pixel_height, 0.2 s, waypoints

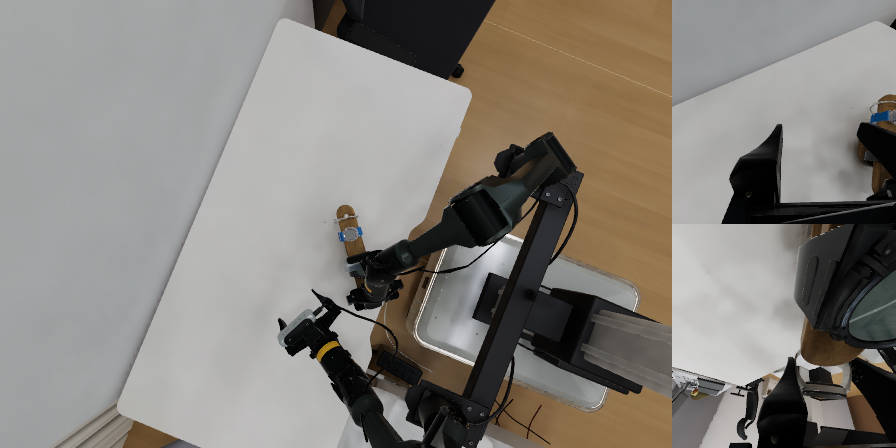R 96 1029 -144, 1 90 -44, 95 13 28, 64. L -88 908 -145, -52 67 53, 75 6 66, 92. Camera 1107, 0 100 6, 100 0 0

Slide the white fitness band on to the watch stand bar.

R369290077501500500459 L299309199500500500501
